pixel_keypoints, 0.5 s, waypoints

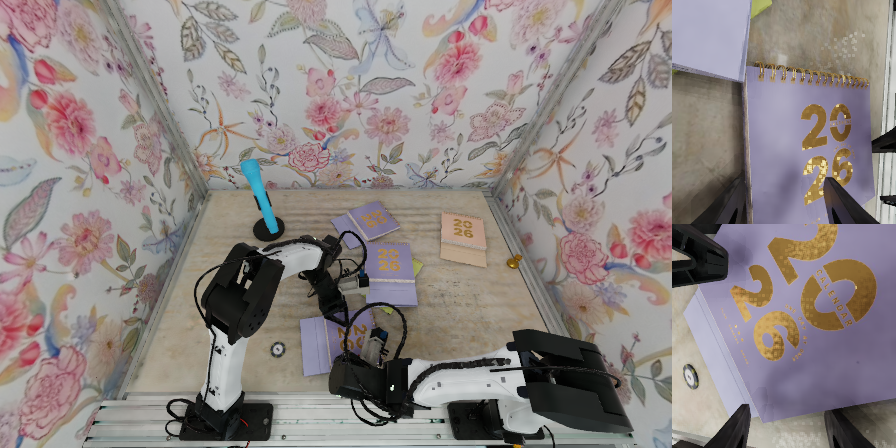R 24 357 705, -36 20 91, 78 60 18, 52. L 22 256 787, 47 82 34, 10 33 -94, 54. Camera 798, 0 -64 -77

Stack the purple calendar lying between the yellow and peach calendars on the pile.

R527729469493693470511713474 L480603454505666446501645442
